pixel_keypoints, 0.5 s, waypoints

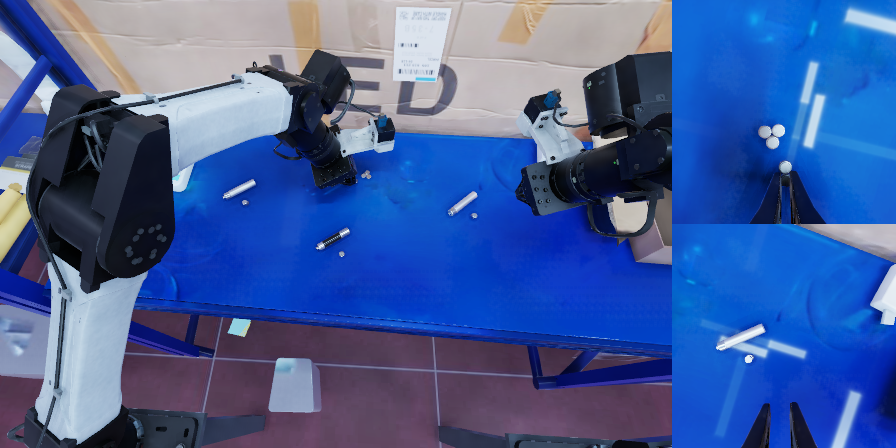R 286 -48 526, -7 7 100, 97 -24 8, 16. L 25 -84 654, 44 35 83, 20 86 -47, 8. Camera 556, -4 -46 -89

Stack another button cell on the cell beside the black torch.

R754427498681456499700448498 L468383304510437347504421343
